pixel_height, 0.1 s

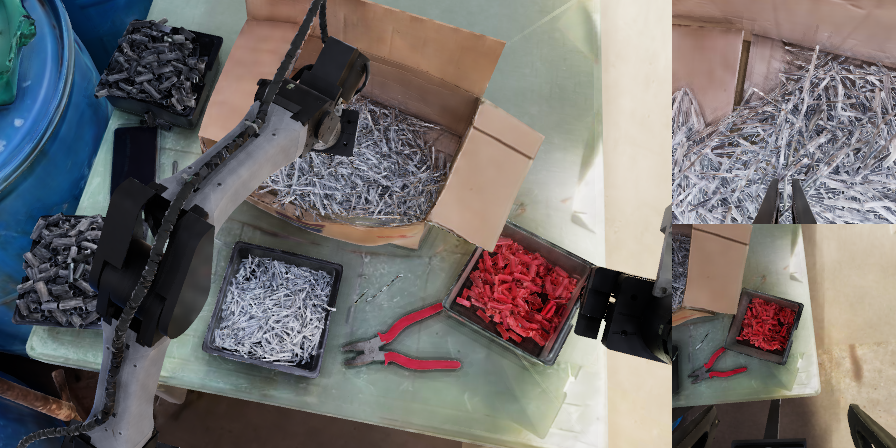R 290 581 156, 11 89 43, 97 0 -25, 93. L -15 808 485, 8 89 44, 98 0 -19, 11. Camera 896, 0 92 39, 100 0 0

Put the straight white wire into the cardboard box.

R637307316500500500501 L326133088500500500513
